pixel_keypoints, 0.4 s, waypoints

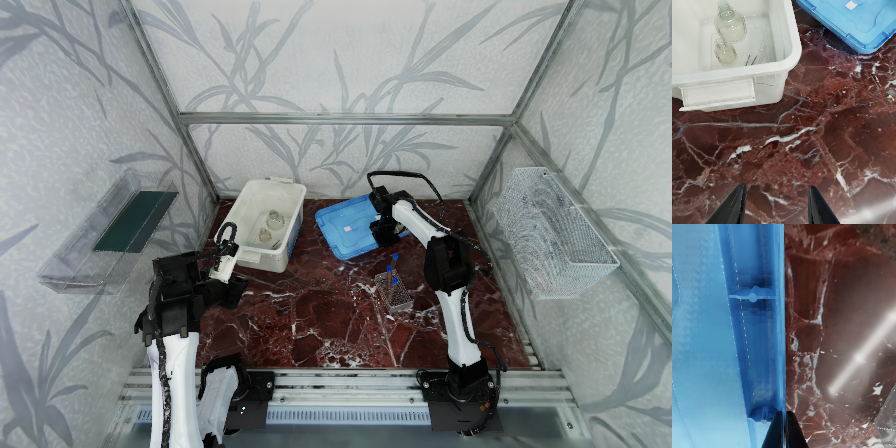R 163 75 1000, -5 58 81, 43 75 -51, 2. L -249 145 702, 24 -6 97, 94 27 -21, 38. Camera 884, 0 -64 -77

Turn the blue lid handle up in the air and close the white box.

R566480382552497408554501416 L372557331429524330401512346
